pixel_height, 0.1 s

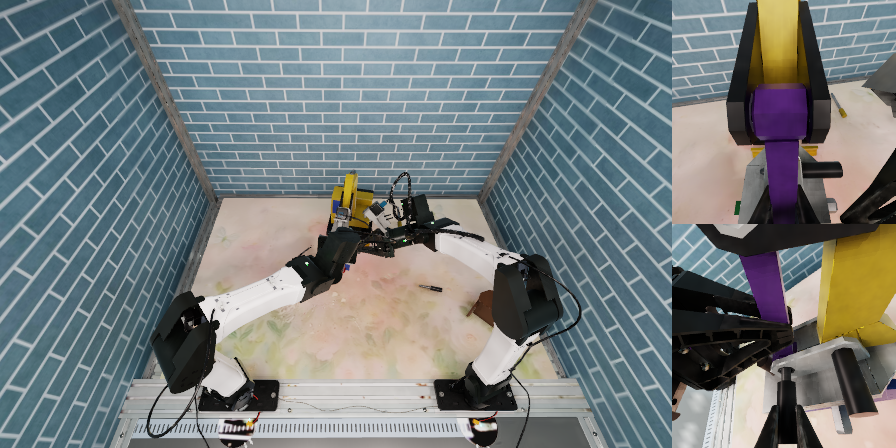R 76 658 465, -93 36 -5, 16 52 84, 13. L 22 627 486, 17 41 90, 98 0 -19, 14. Camera 874, 1 77 64, 100 -1 0

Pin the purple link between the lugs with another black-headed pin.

R357246216502501499487 L342235246500500500486
